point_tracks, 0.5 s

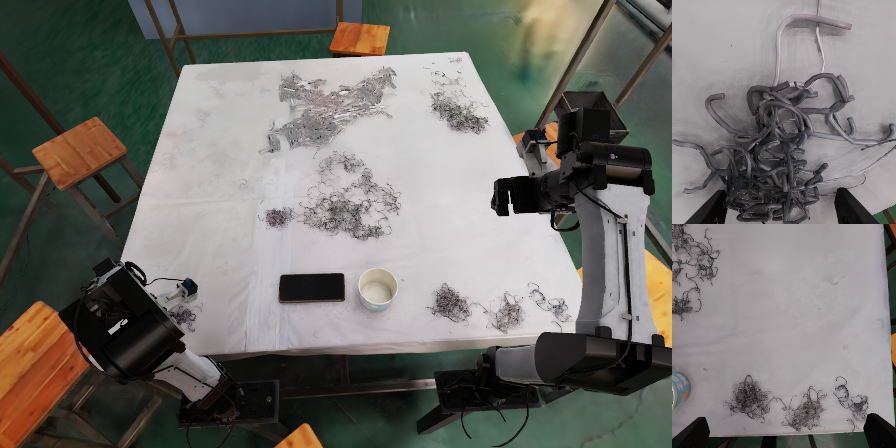R 357 -42 704, 1 13 99, 100 -4 0, 95. L -414 256 873, -2 59 80, 74 54 -39, 67. Camera 868, -2 -57 -82
0: (556.3, 188.9, 0.585)
1: (490.1, 203.9, 0.704)
2: (549.1, 201.2, 0.704)
10: (144.2, 310.2, 0.777)
11: (174.9, 342.4, 0.857)
12: (154.6, 318.6, 0.890)

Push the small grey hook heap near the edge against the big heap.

0: (556.3, 188.9, 0.585)
1: (490.1, 203.9, 0.704)
2: (549.1, 201.3, 0.703)
10: (173.9, 288.0, 0.817)
11: (202.9, 319.4, 0.897)
12: (182.3, 298.3, 0.932)
